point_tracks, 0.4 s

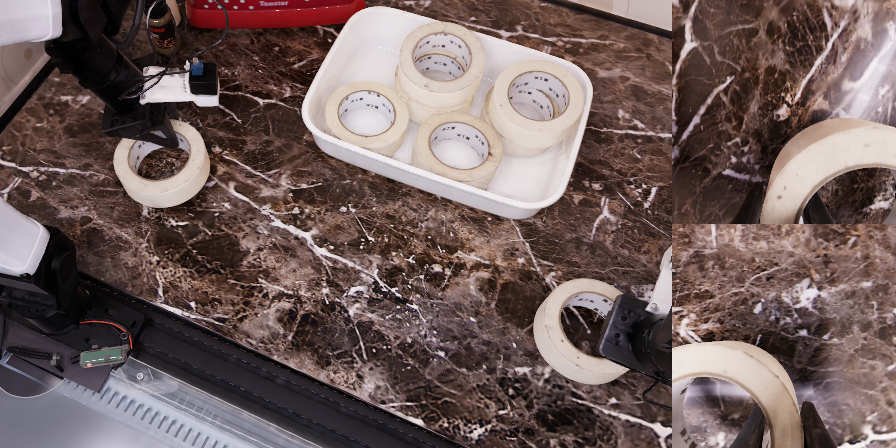R 331 129 678, 16 14 98, 90 37 -21, 23. L -222 -124 814, 35 41 84, 2 90 -44, 24. Camera 717, 0 -45 -89
0: (675.5, 346.0, 0.561)
1: (615.1, 332.6, 0.682)
2: (653.8, 348.5, 0.674)
10: (110.2, 76.1, 0.713)
11: (168.2, 144.9, 0.804)
12: (171.3, 117.5, 0.824)

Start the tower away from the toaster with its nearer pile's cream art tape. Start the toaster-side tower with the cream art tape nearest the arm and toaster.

0: (664.3, 353.4, 0.579)
1: (618.4, 339.3, 0.699)
2: (635.9, 346.5, 0.695)
10: (119.1, 90.2, 0.736)
11: (175.9, 146.8, 0.833)
12: (177.2, 134.5, 0.842)
